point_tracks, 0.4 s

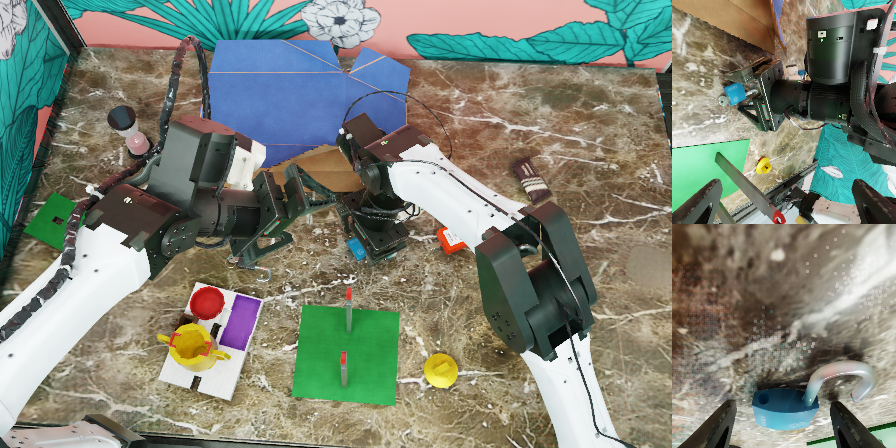R 41 34 928, -21 52 83, 52 77 -36, 64. L -40 -7 738, 74 5 67, 60 -50 -62, 96. Camera 873, -2 -42 -91
0: (381.5, 203.8, 0.828)
1: (347.3, 224.7, 0.943)
2: (375.6, 265.8, 0.912)
10: (223.8, 213.3, 0.658)
11: (331.9, 194.5, 0.702)
12: (280.8, 240.8, 0.775)

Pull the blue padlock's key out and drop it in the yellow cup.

0: (382.2, 201.8, 0.823)
1: (354.5, 233.9, 0.929)
2: (369.1, 254.9, 0.913)
10: (248.4, 213.0, 0.680)
11: (340.5, 202.2, 0.738)
12: (309.8, 229.0, 0.783)
